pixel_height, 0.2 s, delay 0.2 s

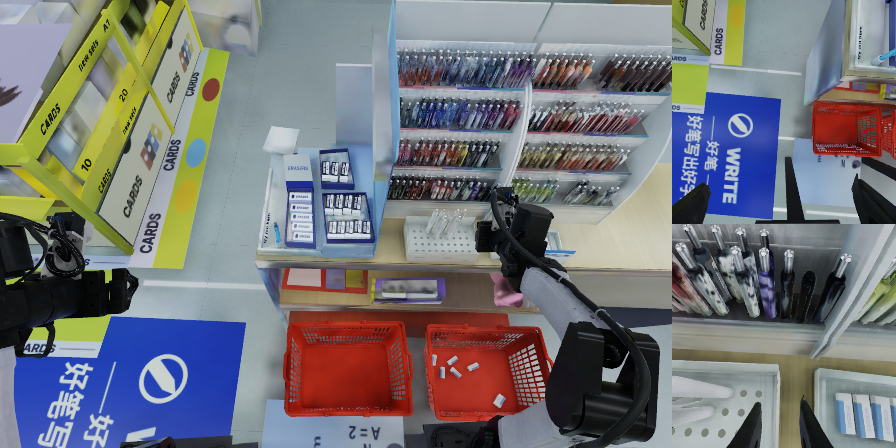R 362 768 435, 1 64 77, 100 -3 1, 23. L -375 564 207, -1 87 49, 100 -1 5, 92. Camera 871, 0 87 50, 100 0 0

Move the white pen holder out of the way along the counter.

R480230073497500500499
